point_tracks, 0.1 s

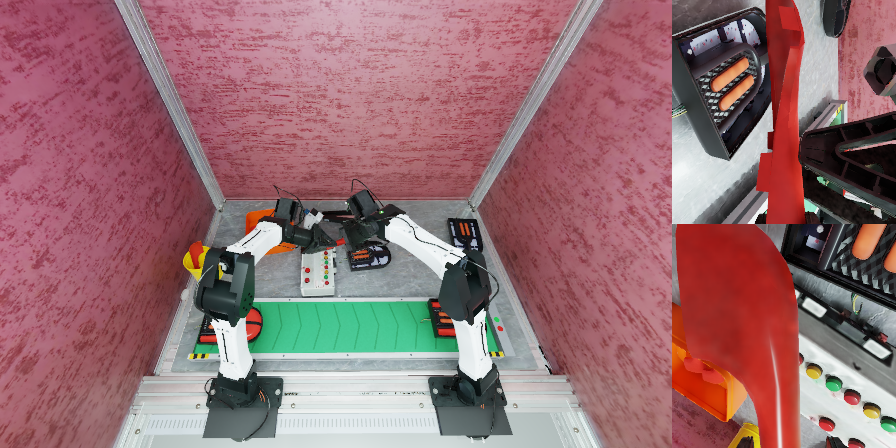R 25 60 905, -45 33 83, 37 92 -16, 32. L -14 69 896, 86 26 43, 50 -47 -72, 16. Camera 892, 1 -64 -77
0: (362.4, 231.1, 0.805)
1: (340.5, 235.0, 0.909)
2: (346.3, 249.3, 0.901)
10: (298.1, 236.2, 0.844)
11: (334.4, 242.6, 0.883)
12: (329.1, 247.2, 0.909)

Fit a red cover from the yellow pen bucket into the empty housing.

0: (360.8, 231.6, 0.813)
1: (338.8, 234.6, 0.917)
2: (344.5, 248.9, 0.910)
10: (298.1, 236.2, 0.844)
11: (333.2, 243.7, 0.889)
12: (330.2, 246.2, 0.903)
